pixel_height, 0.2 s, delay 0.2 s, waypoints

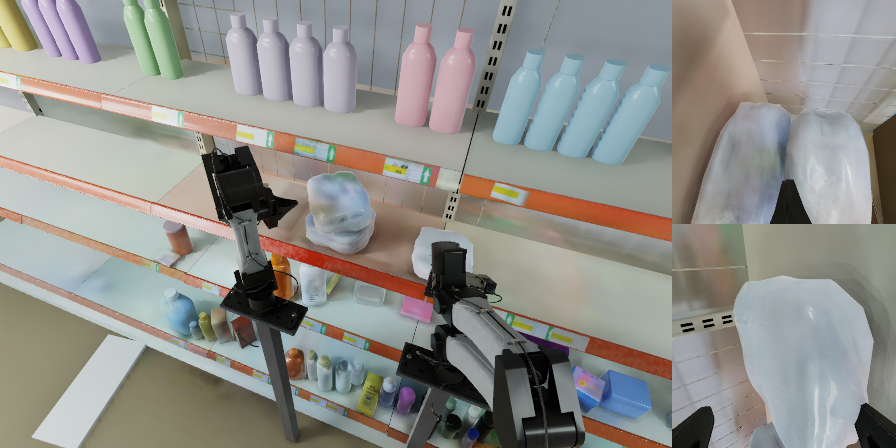R 277 738 619, 26 50 83, -19 86 -47, 91. L -121 711 826, 85 17 49, 13 -99 10, 0. Camera 811, 0 69 72, 100 0 0

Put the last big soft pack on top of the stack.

R443256047497498498500 L294203100500500500500
